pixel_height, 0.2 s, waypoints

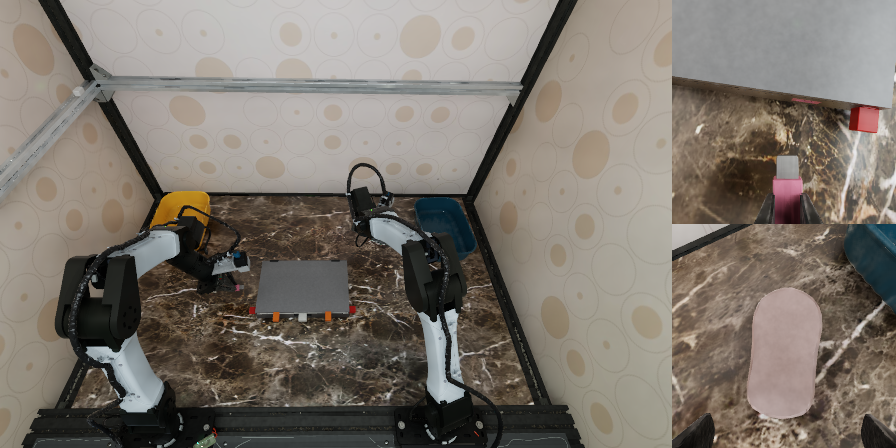R 151 798 656, 32 76 56, 87 -1 -49, 87. L -271 812 456, 51 86 2, 15 -7 -99, 15. Camera 875, 2 76 65, 100 -2 0

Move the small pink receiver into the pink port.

R379229077500499500501 L238292044508517490485
